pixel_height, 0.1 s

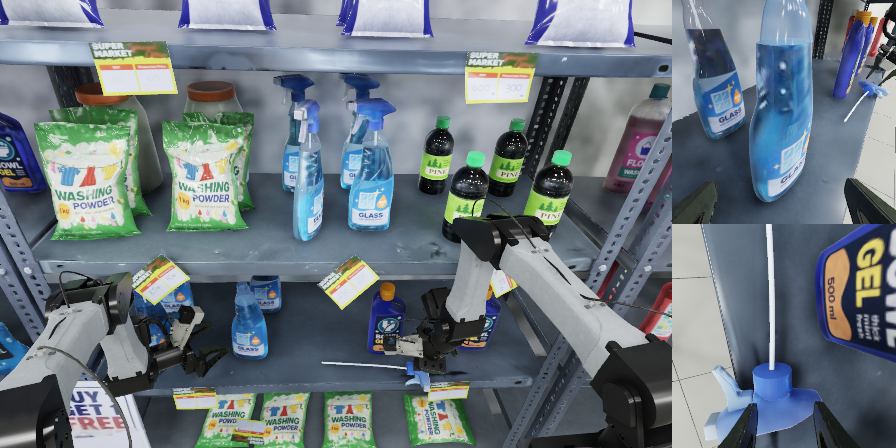R 227 820 651, -21 91 35, 7 -35 94, 40. L -261 757 652, 78 19 60, 62 -3 -79, 90. Camera 873, 2 55 84, 100 -3 0

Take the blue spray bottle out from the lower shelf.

R414363050497499502501 L218338113499498502501
